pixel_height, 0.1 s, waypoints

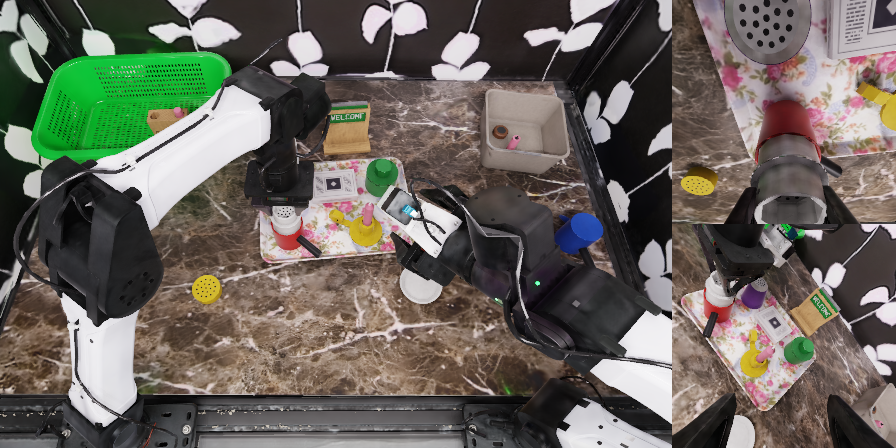R 112 500 265, -44 55 71, 56 -45 70, 65. L -81 611 338, -1 100 -6, 100 1 -2, 42. Camera 719, 1 89 45, 100 -1 0

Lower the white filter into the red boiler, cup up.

R413217220500499500501 L285212098499500501488
